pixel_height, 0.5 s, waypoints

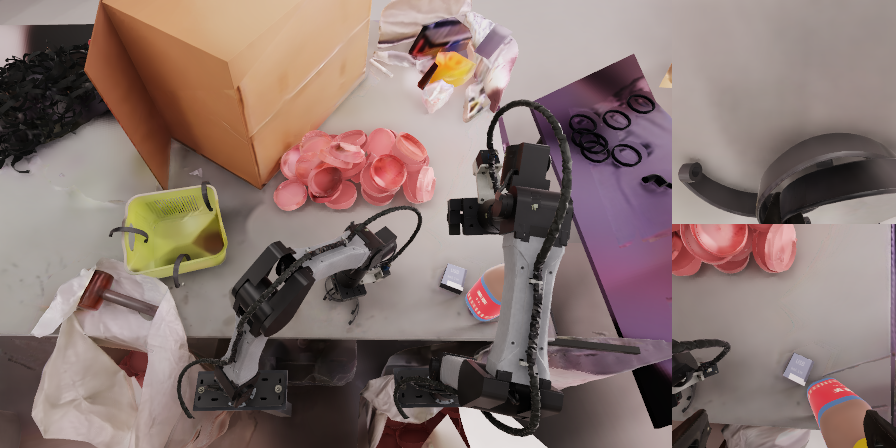R 252 655 374, -3 88 48, 100 1 4, 93. L -16 949 330, -26 97 -4, 31 5 -95, 4. Camera 974, -2 88 48, 100 2 0

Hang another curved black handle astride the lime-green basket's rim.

R475217319 L336292056496500504496
